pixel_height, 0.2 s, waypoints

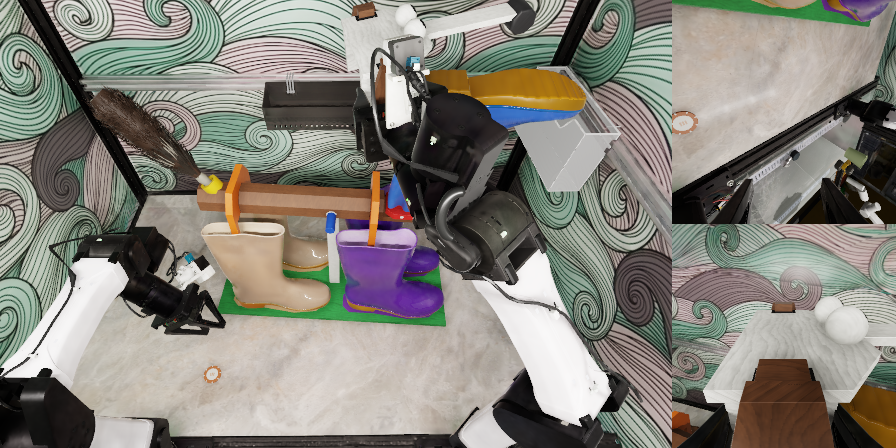R 64 275 456, -19 -9 98, 98 -12 18, 67. L -250 687 321, 62 78 -11, 78 -63 -4, 49. Camera 888, -1 77 64, 100 1 0

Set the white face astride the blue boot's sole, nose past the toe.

R424081629502512507459 L211326201500500500501
